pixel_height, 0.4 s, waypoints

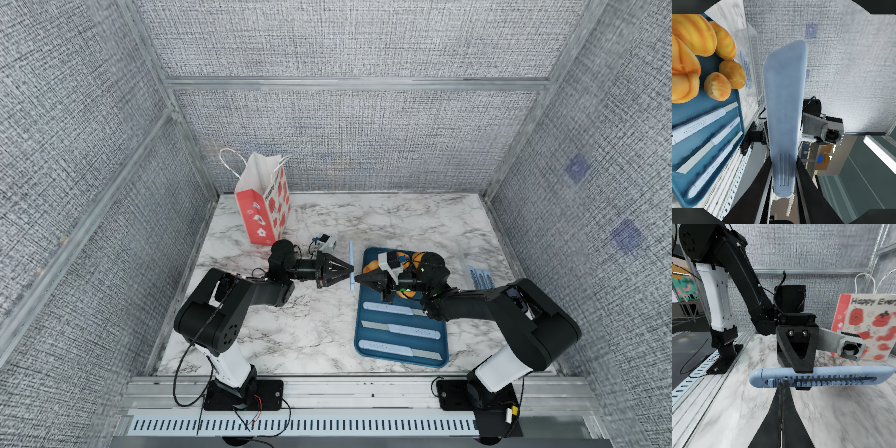R 61 688 375, -100 0 4, 4 3 100, 0. L 33 687 399, 100 0 -5, 0 -100 1, 23. Camera 876, 0 77 63, 100 0 0

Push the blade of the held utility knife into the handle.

R360288189500494499500 L349270189499497501477
